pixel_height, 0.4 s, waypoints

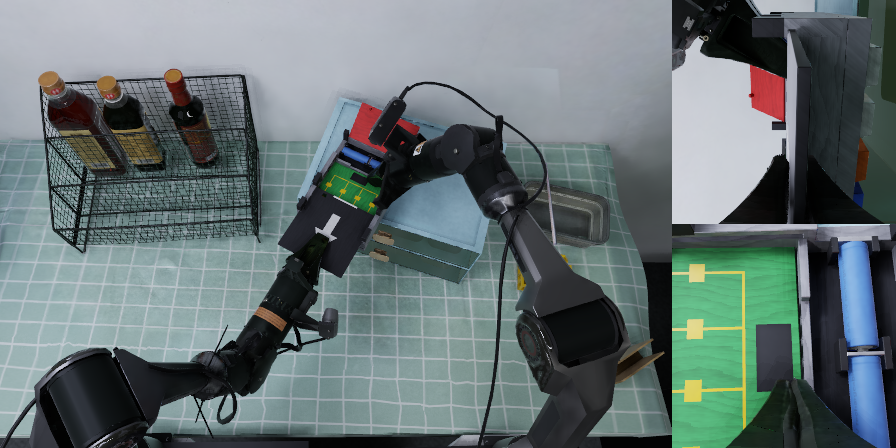R 76 731 430, -48 84 27, 49 1 87, 0. L -15 735 313, 48 0 88, 0 100 1, 3. Camera 937, 1 90 43, 100 -1 0

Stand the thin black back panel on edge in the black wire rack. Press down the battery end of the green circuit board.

R391161200504505498500 L320244202500500500497
